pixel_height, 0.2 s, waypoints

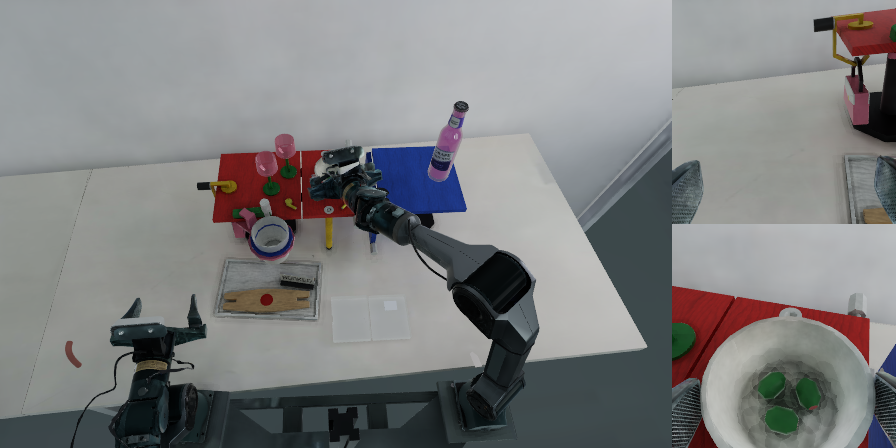R 9 697 590, -28 50 82, 94 -1 33, 99. L -328 742 289, -14 23 96, 99 11 12, 100. Camera 916, 1 84 54, 100 -1 0

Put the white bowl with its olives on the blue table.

R335171216501499502501 L166304174
